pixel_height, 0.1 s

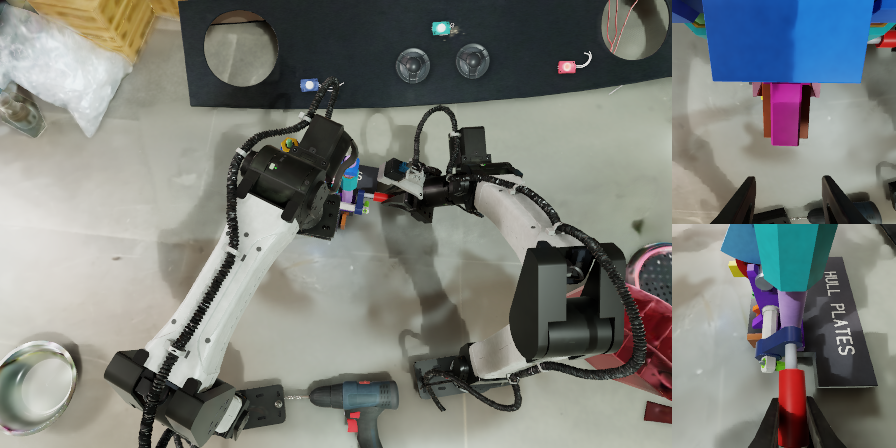R 108 726 291, -76 64 13, 19 3 98, 18. L -47 609 205, 0 99 17, 98 3 -19, 47. Camera 829, 0 95 31, 100 0 0

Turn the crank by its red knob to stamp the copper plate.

R386210103495498501499 L308220220500500500501
